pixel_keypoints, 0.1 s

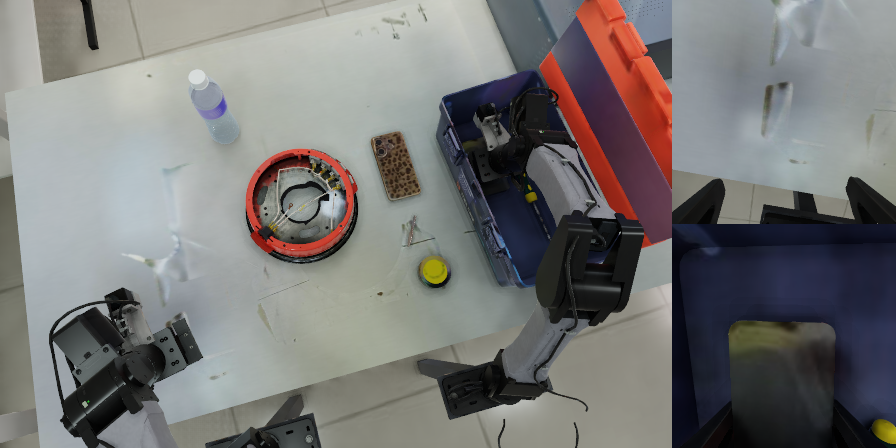R 318 -127 992, -9 -2 100, 95 -29 8, 64. L -285 205 760, -10 3 99, 89 -44 11, 89. Camera 949, 0 -25 -97

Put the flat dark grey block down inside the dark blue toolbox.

R674394510639405510657396506 L305716500359662500295710500
